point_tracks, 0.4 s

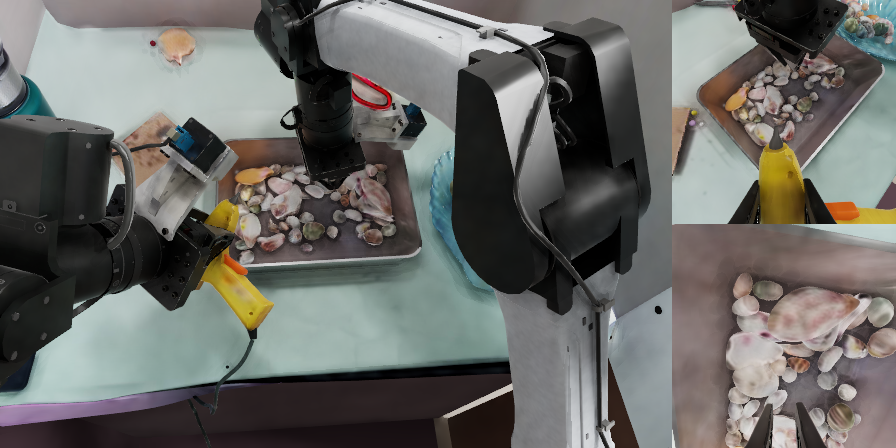R -7 -61 617, 3 47 88, 24 85 -46, 18. L -125 7 476, 40 -13 91, 77 58 -26, 30. Camera 558, 8 -48 -87
0: (326.6, 115.0, 0.511)
1: (327.6, 165.4, 0.626)
2: (334.5, 188.7, 0.608)
10: (113.3, 254.3, 0.367)
11: (230.0, 246.1, 0.469)
12: (194.9, 217.0, 0.482)

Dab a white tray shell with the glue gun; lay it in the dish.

0: (330.2, 125.8, 0.523)
1: (330.9, 173.9, 0.637)
2: (337.6, 196.8, 0.619)
10: (113.4, 254.2, 0.367)
11: (226.2, 242.9, 0.471)
12: (198.5, 220.0, 0.481)
